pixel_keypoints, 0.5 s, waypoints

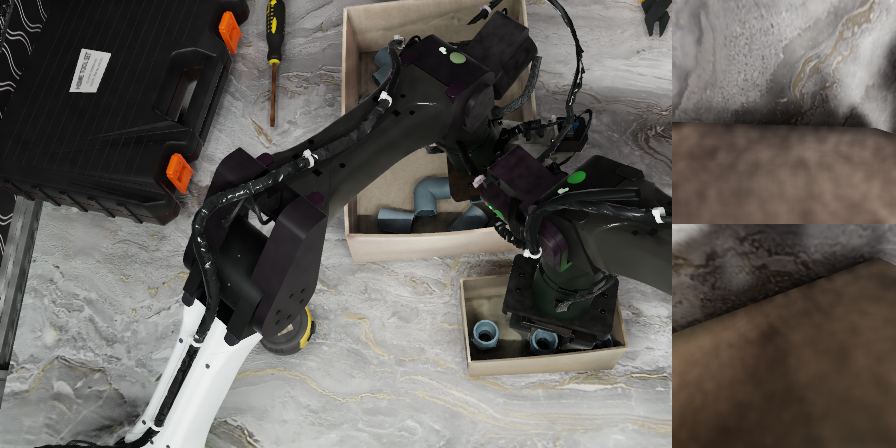R 223 116 808, 5 57 82, 95 23 -22, 37. L 188 -46 899, 42 40 82, 1 90 -44, 22. Camera 868, -15 -36 -92

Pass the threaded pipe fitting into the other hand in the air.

R768643329707615378775626382 L607337363651445375626428377
